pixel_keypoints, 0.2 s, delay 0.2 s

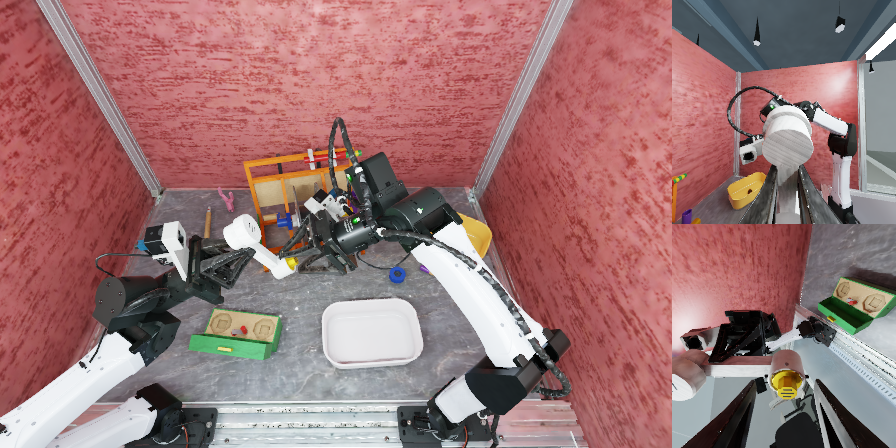R -67 61 570, -88 41 23, 43 51 74, 58. L -138 36 522, 86 -45 -24, 22 74 -63, 18. Camera 883, 0 -63 -77

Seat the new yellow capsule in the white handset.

R536497481458524479483558487 L353583500412544509411527491
